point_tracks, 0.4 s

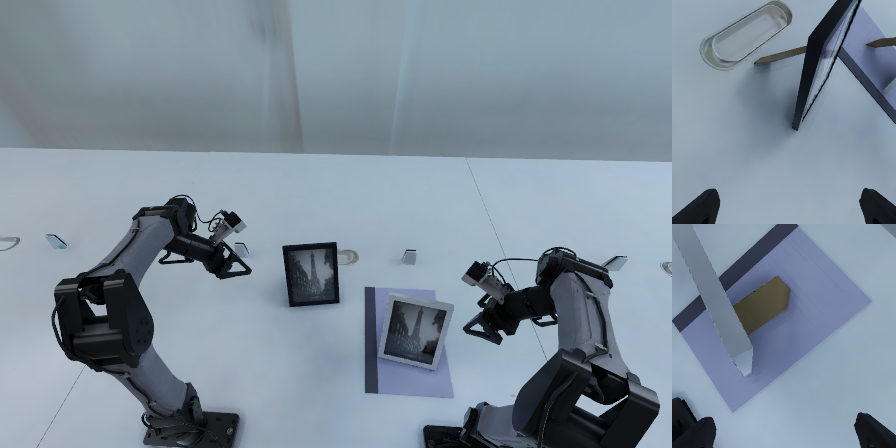R 324 211 695, -47 43 77, 65 -42 63, 92. L -251 104 792, 69 39 61, 55 25 -79, 92. Camera 828, -1 -68 -73
0: (525.9, 303.9, 0.602)
1: (466.9, 331.0, 0.659)
2: (484.5, 301.3, 0.730)
10: (196.3, 247.8, 0.719)
11: (247.5, 271.4, 0.747)
12: (234.6, 256.3, 0.836)

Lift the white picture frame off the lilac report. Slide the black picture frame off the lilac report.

0: (516.2, 313.4, 0.635)
1: (464.6, 348.1, 0.666)
2: (466.8, 311.4, 0.753)
10: (218.0, 248.4, 0.779)
11: (261.6, 274.1, 0.771)
12: (261.3, 255.2, 0.873)
